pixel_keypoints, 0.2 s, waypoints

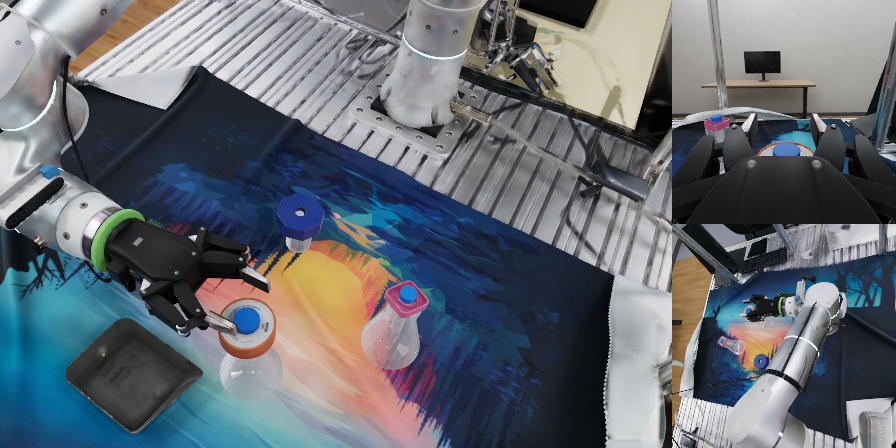R -105 93 654, 87 38 -32, -49 67 -55, 61. Camera 782, 9 -60 -79

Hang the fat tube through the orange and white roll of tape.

R328548483428574480388648483
